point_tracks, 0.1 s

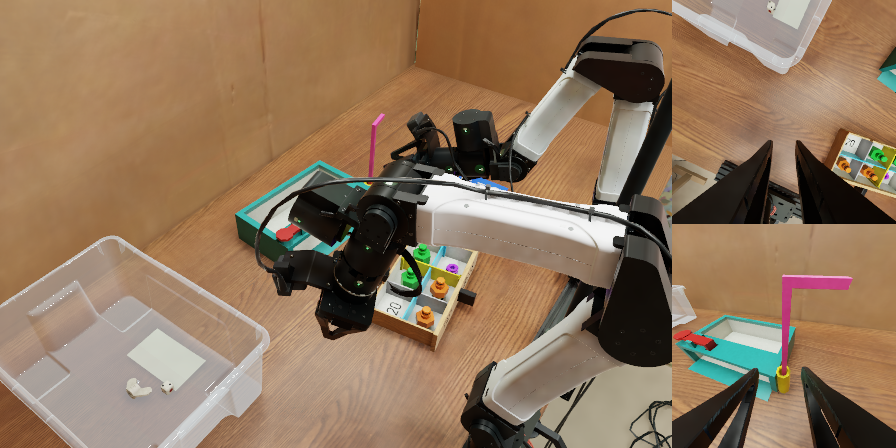R 118 -128 1119, -88 -3 47, 39 -61 69, 45. L -4 137 731, -28 68 68, 17 -66 73, 25. Camera 779, 0 -75 -66
0: (449.4, 160.9, 1.063)
1: (387.8, 170.7, 1.097)
2: (397.6, 154.3, 1.141)
10: (360.3, 270.1, 0.650)
11: (335.8, 312.4, 0.747)
12: (330.0, 338.5, 0.715)

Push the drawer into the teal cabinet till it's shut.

0: (466.1, 172.7, 1.037)
1: (404.1, 187.9, 1.078)
2: (413.8, 170.5, 1.123)
10: (360.3, 270.0, 0.650)
11: (335.8, 312.5, 0.747)
12: (330.0, 338.4, 0.715)
